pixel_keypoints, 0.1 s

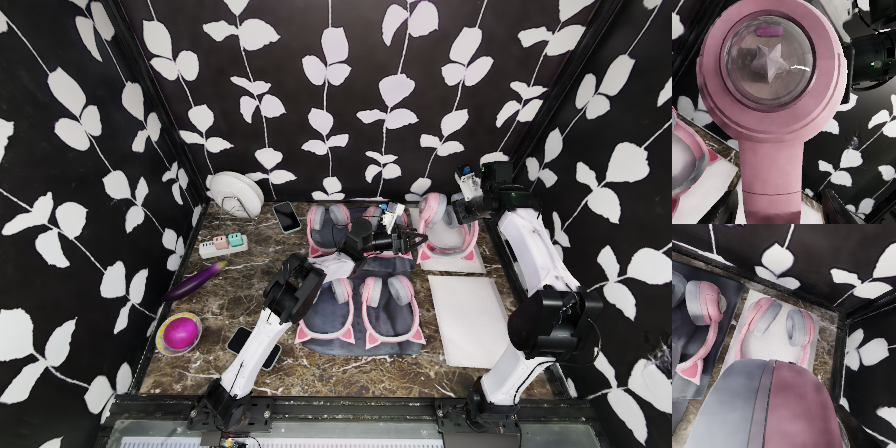R 379 -48 867, 7 -3 100, 94 -33 -8, 58. L 246 34 874, 99 -14 -6, -3 22 -97, 60. Camera 897, 2 -64 -77

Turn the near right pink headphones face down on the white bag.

R647474500624478498636472502 L543527502587523510580513500
